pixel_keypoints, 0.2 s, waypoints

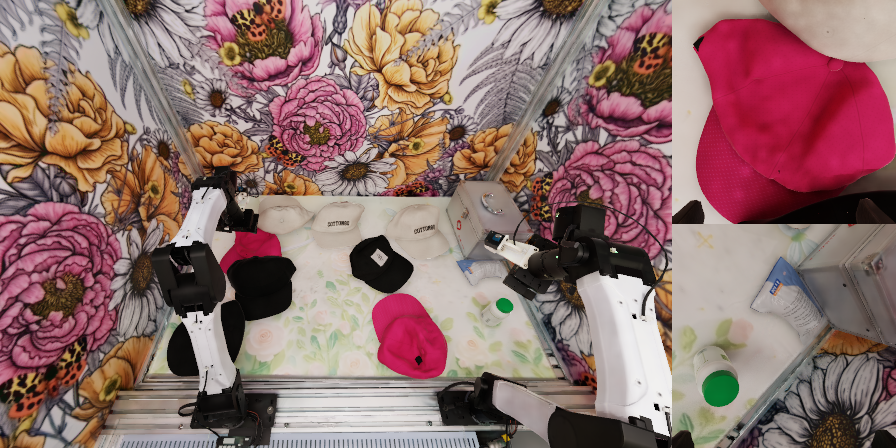R 443 106 622, 15 21 96, 59 -80 8, 92. L -306 20 846, -3 45 89, 100 5 1, 78. Camera 795, 0 -64 -76

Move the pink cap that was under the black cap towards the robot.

R714561500668596500695535501 L384473527412497530380507512
